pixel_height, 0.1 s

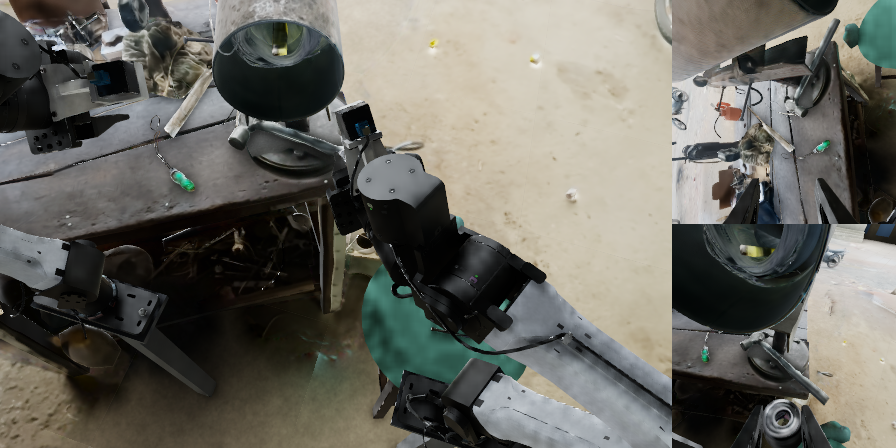R 19 490 362, -31 32 89, 93 -11 36, 29. L -253 420 392, 43 65 63, 15 63 -76, 40. Camera 785, 0 88 48, 100 0 0

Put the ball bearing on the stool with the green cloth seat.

R362171260496495497498 L113099365500500500501
